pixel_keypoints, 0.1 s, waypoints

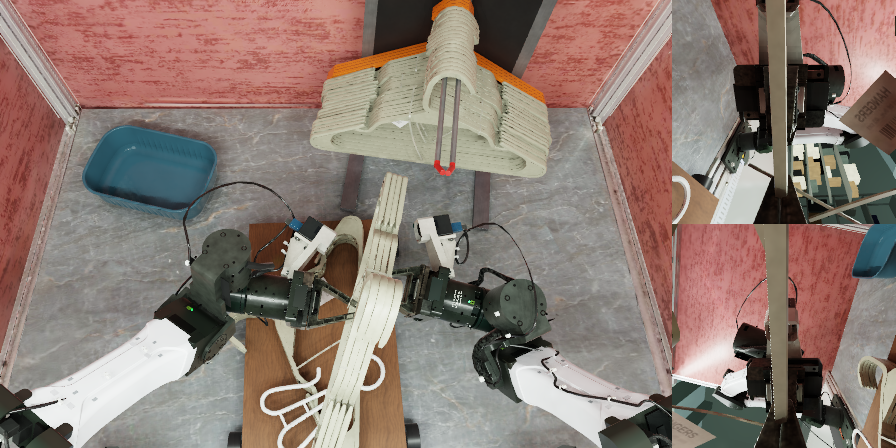R 50 76 708, -97 -26 -1, -8 25 96, 4. L 26 115 696, 99 16 3, 7 -25 -97, 4. Camera 913, 1 -45 -89

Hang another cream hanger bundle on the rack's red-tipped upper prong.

R619616503537580507534583501 L432607500522625474517630525
